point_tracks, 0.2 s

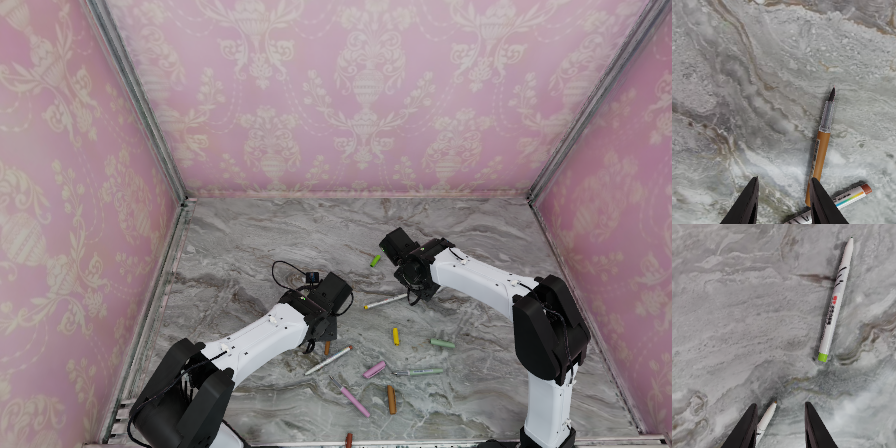R 214 150 949, 24 26 94, 74 57 -35, 31. L -52 244 869, -3 32 95, 100 -3 4, 34. Camera 891, 2 -63 -78
0: (417.7, 276.3, 0.837)
1: (411.1, 276.1, 0.958)
2: (427.3, 288.5, 0.940)
10: (312.6, 324.2, 0.755)
11: (325.6, 326.7, 0.870)
12: (302.6, 327.5, 0.868)

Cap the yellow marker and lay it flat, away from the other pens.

0: (412.2, 275.1, 0.835)
1: (406.8, 284.5, 0.950)
2: (420.7, 298.6, 0.926)
10: (325.7, 328.3, 0.749)
11: (336.7, 343.9, 0.851)
12: (313.8, 344.5, 0.848)
